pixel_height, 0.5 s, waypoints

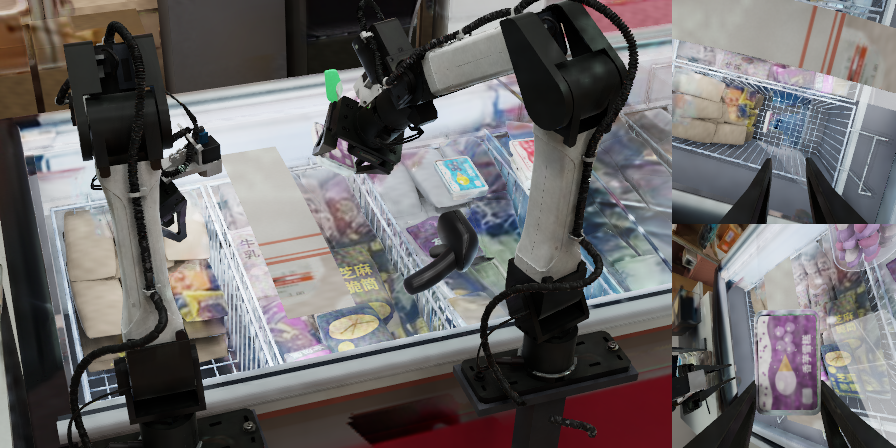R 3 811 1314, -51 76 41, 85 52 9, 60. L -225 878 1241, 34 91 24, 53 3 -85, 34. Camera 1351, 0 58 82, 100 0 0

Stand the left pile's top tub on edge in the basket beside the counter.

R287159557504511531497 L191197513485467476501
